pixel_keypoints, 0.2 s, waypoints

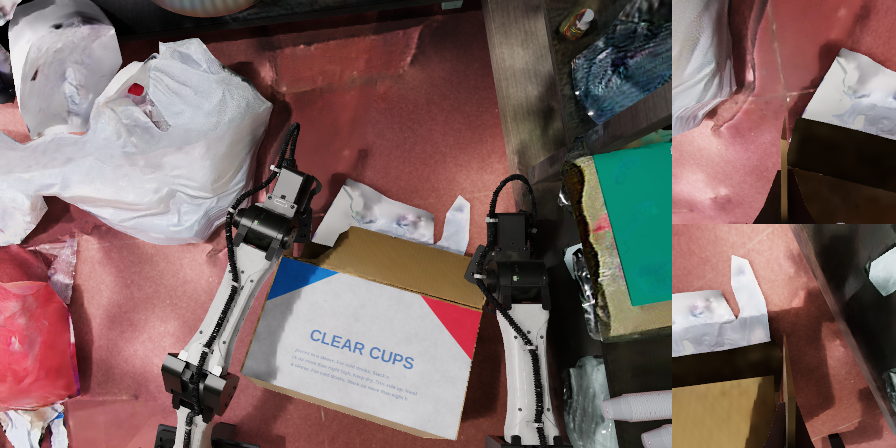R 288 86 1039, 15 2 99, 90 41 -15, 3. L -94 -8 1085, 1 -8 100, 100 7 -1, 3. Camera 1302, -8 -7 -99

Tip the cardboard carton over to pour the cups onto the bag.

R663580509649576508658582508 L445513501459517501451515502
